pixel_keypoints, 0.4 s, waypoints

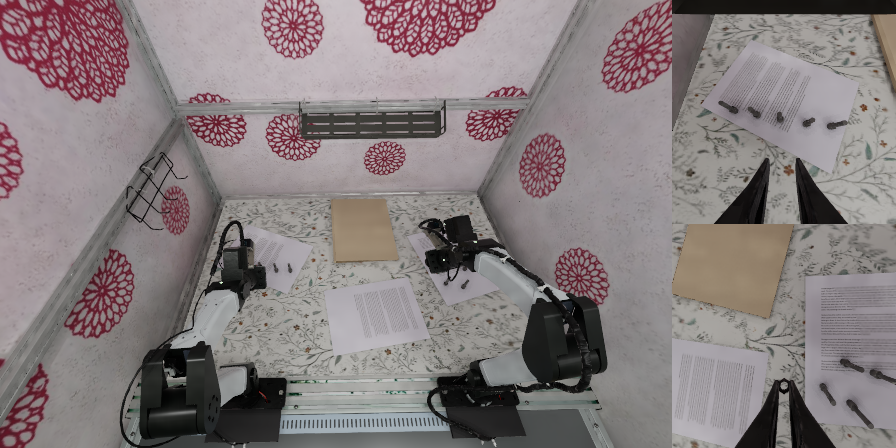R 297 121 887, -20 23 95, 96 -17 24, 12. L -256 156 886, -3 -2 100, 100 -7 3, 28. Camera 880, -1 -63 -77

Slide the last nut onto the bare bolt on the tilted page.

R629544530607555530613555523 L409585500426572500414574500
